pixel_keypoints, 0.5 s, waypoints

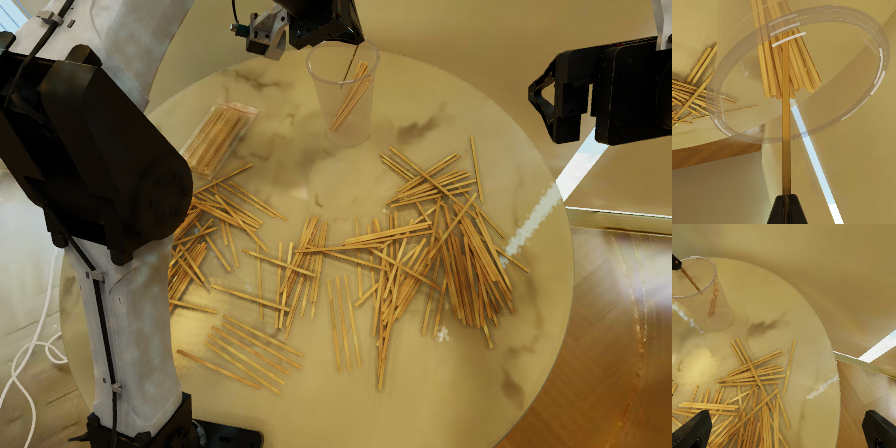R 226 -124 349, -10 -35 93, 98 -18 4, 94. L 24 -244 507, 61 15 78, -2 -98 21, 4. Camera 551, -8 -46 -88

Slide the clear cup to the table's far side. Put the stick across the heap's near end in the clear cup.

R877296500690308500815275500 L469178651522248626523264626
